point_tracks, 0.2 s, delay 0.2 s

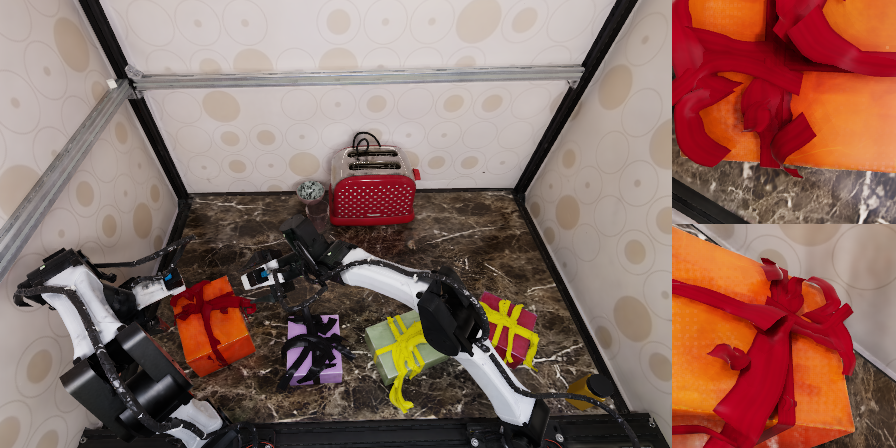R -199 141 822, -89 40 22, -38 -92 14, 70. L -380 193 754, 27 40 88, 51 72 -48, 70. Camera 877, 0 -64 -77
0: (294.9, 265.3, 0.795)
1: (257.3, 302.9, 0.816)
2: (243.9, 266.5, 0.828)
10: (112.0, 302.9, 0.649)
11: (164.2, 332.4, 0.733)
12: (153.0, 297.0, 0.776)

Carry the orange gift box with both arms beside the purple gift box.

done
